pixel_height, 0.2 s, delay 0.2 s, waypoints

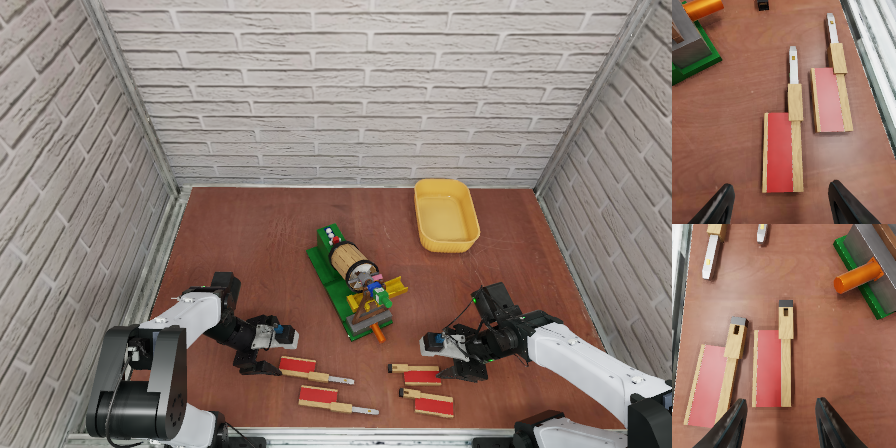R 228 835 301, -57 82 3, 2 -3 100, 52. L -119 840 317, 66 75 -9, -14 1 -99, 65. Camera 901, 0 77 63, 100 0 0

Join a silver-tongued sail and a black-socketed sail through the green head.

R440365066495499502502 L280356061500500500499
